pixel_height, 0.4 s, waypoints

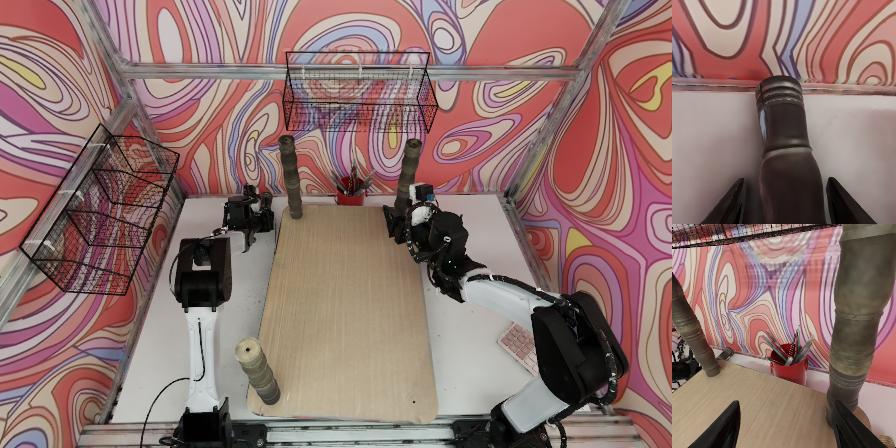R 156 641 578, -42 11 90, 91 12 40, 65. L -233 874 748, 16 54 82, 98 -18 -7, 55. Camera 894, 0 78 63, 100 -1 0

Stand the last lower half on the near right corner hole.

R389217268493457508501 L265216016501502501479
